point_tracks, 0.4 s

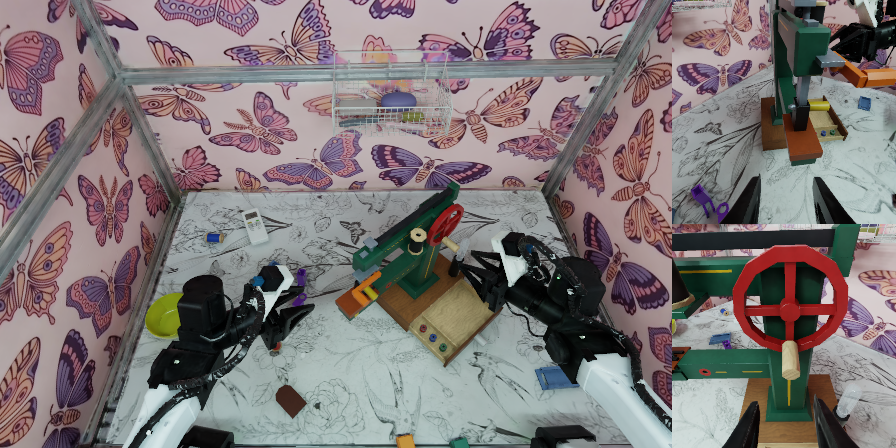R 261 74 753, -64 -43 64, 76 -50 42, 37. L -61 137 706, 83 -24 51, 53 64 -55, 38. Camera 880, -2 -64 -77
0: (530.7, 296.7, 0.677)
1: (462.1, 270.5, 0.741)
2: (480.2, 254.5, 0.765)
10: (239.4, 324.6, 0.644)
11: (310.5, 312.3, 0.690)
12: (295.0, 288.2, 0.722)

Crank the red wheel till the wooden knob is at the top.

0: (531.3, 293.9, 0.675)
1: (463.1, 266.1, 0.739)
2: (482.0, 250.0, 0.762)
10: (239.4, 324.7, 0.644)
11: (310.4, 312.3, 0.690)
12: (295.1, 288.5, 0.722)
